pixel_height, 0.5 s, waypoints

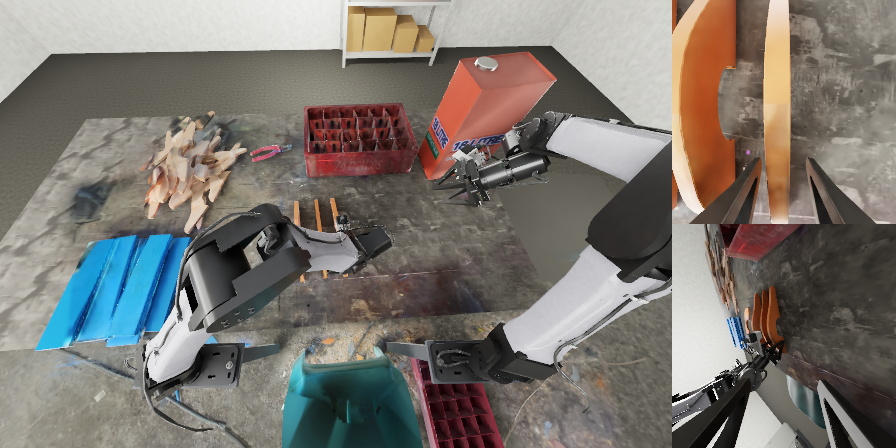R 288 456 333, -71 70 7, 70 71 -8, 69. L 36 650 236, -6 91 42, 99 -1 15, 47. Camera 683, 2 89 46, 100 -2 0

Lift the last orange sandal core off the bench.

R443193226501501500501 L342245103499500500501
